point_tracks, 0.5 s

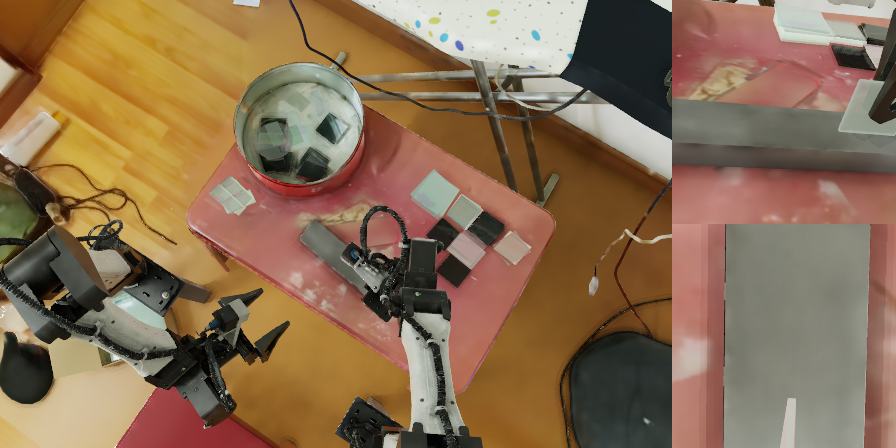R 70 112 984, -35 -6 94, 63 -75 19, 7. L -120 157 928, 77 -56 30, 64 67 -38, 78. Camera 1038, 0 -22 -98
0: (401.1, 293.5, 0.871)
1: (367.7, 287.5, 0.981)
2: (376.5, 276.5, 0.986)
10: (215.3, 351.8, 0.892)
11: (286.6, 329.7, 0.910)
12: (254.9, 290.5, 0.947)

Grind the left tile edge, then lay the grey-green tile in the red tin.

0: (378.7, 273.7, 0.862)
1: (370.6, 288.3, 0.976)
2: (379.4, 277.8, 0.981)
10: (215.3, 351.7, 0.892)
11: (286.6, 329.6, 0.909)
12: (254.9, 290.4, 0.946)
